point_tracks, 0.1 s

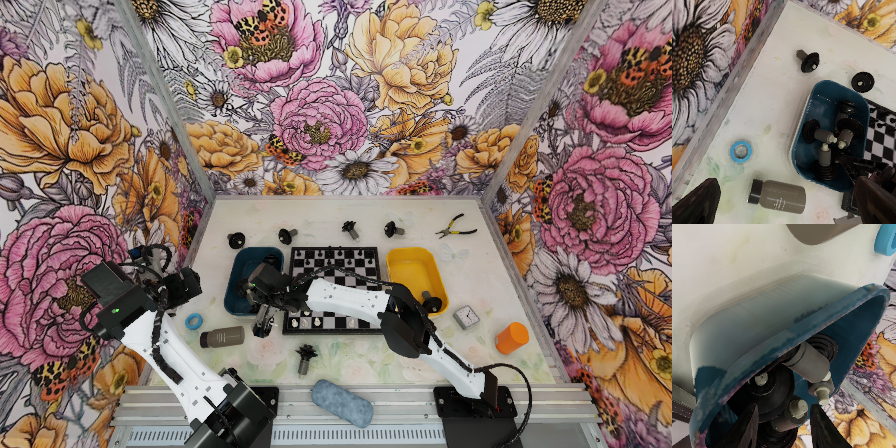R -215 212 874, -54 19 82, -80 -43 -42, 38. L -380 147 697, -10 -7 99, 91 -41 6, 92. Camera 887, 1 -64 -77
0: (279.4, 294.9, 0.775)
1: (273.0, 297.8, 0.886)
2: (255.5, 291.5, 0.861)
10: (150.9, 302.0, 0.578)
11: (199.6, 275.5, 0.701)
12: (155.3, 295.2, 0.694)

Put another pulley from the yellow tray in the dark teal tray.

0: (281.2, 293.7, 0.765)
1: (274.2, 296.6, 0.876)
2: (256.7, 290.2, 0.851)
10: (150.9, 302.0, 0.578)
11: (199.6, 275.5, 0.701)
12: (155.4, 295.2, 0.694)
